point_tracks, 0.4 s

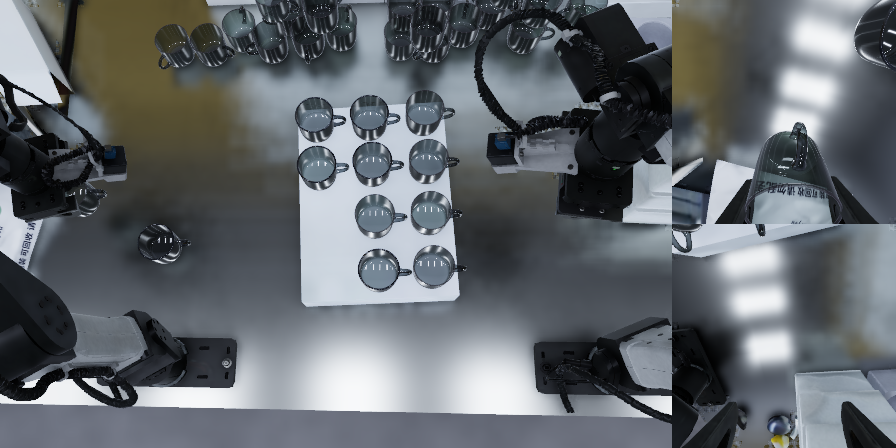R 280 -48 685, 7 26 96, 15 -96 24, 73. L -376 -42 819, 6 24 97, 24 94 -25, 51. Camera 851, -7 -25 -96
0: (613.5, 143.4, 0.569)
1: (571.5, 220.9, 0.673)
2: (575.4, 146.3, 0.696)
10: (19.2, 165.7, 0.703)
11: (72.8, 217.9, 0.810)
12: (66.4, 171.0, 0.828)

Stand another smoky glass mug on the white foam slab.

0: (624.5, 146.6, 0.559)
1: (578.9, 224.0, 0.665)
2: (584.5, 147.3, 0.686)
10: (14.3, 166.5, 0.687)
11: (69.4, 216.9, 0.795)
12: (64.0, 175.7, 0.810)
